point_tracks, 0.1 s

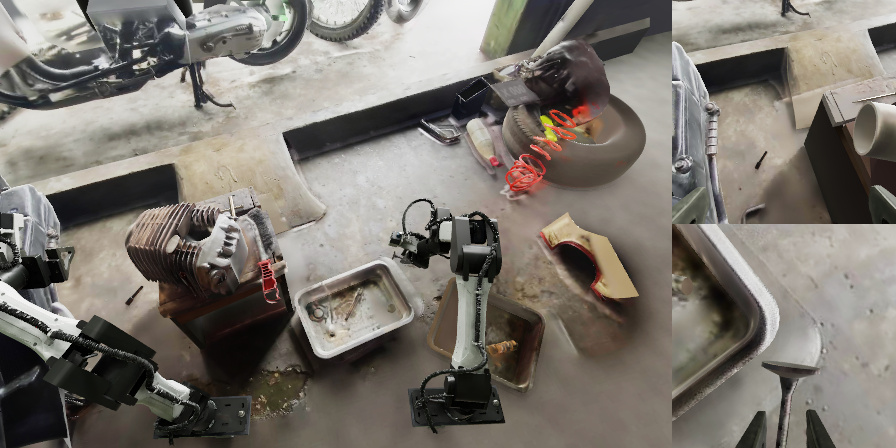R 226 111 1269, -51 33 79, 24 -83 50, 24. L -588 59 776, -4 -37 93, 100 -6 2, 94. Camera 865, 0 -56 -83
0: (429.8, 247.3, 1.174)
1: (403.3, 263.5, 1.258)
2: (405.3, 251.9, 1.280)
10: (-1.1, 283.5, 0.664)
11: (73.6, 251.4, 0.777)
12: (16.5, 255.1, 0.775)

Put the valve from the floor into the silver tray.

0: (425.0, 250.1, 1.142)
1: (398.4, 265.5, 1.227)
2: (398.3, 259.8, 1.236)
